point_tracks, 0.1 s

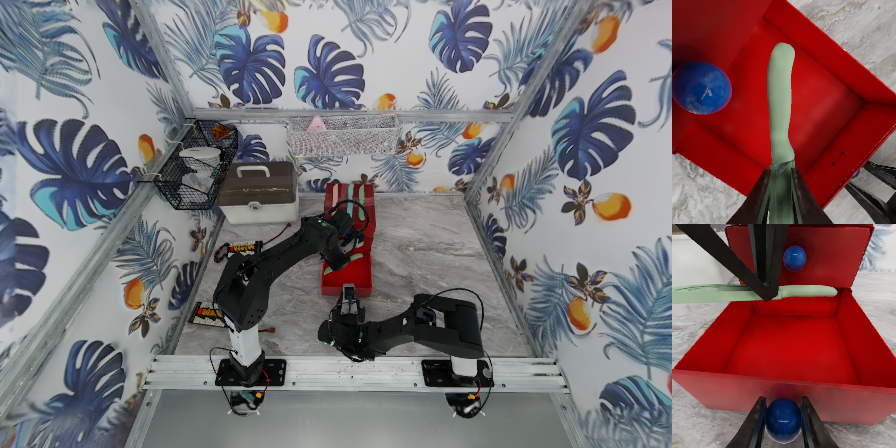R 35 239 845, -5 -57 82, 100 -3 4, 26. L 13 136 858, 24 49 84, 56 64 -53, 18. Camera 862, 0 -63 -77
0: (349.6, 326.9, 0.746)
1: (339.6, 295.0, 0.844)
2: (353.1, 294.4, 0.846)
10: (330.7, 249.5, 0.757)
11: (342.8, 267.6, 0.847)
12: (336.6, 259.6, 0.868)

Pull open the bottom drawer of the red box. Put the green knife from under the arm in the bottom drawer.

0: (350.3, 328.2, 0.751)
1: (343.7, 296.9, 0.851)
2: (349.5, 296.6, 0.852)
10: (333.4, 249.6, 0.760)
11: (343.7, 265.4, 0.856)
12: (340.4, 261.2, 0.867)
